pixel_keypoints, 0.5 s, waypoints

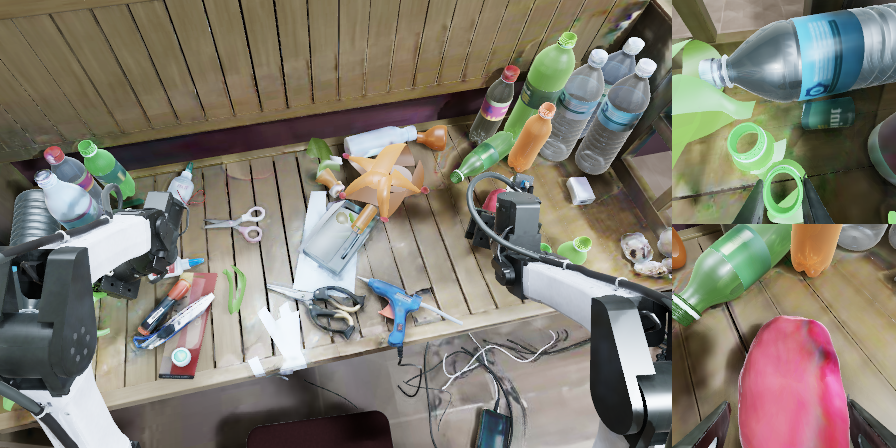R 323 -6 889, 22 -33 92, 96 25 -15, 79. L -432 103 814, -81 32 50, -3 -86 51, 25. Camera 797, 0 -49 -87

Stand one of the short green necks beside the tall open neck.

R693522358651475378712497374 L294523426256540430250571432
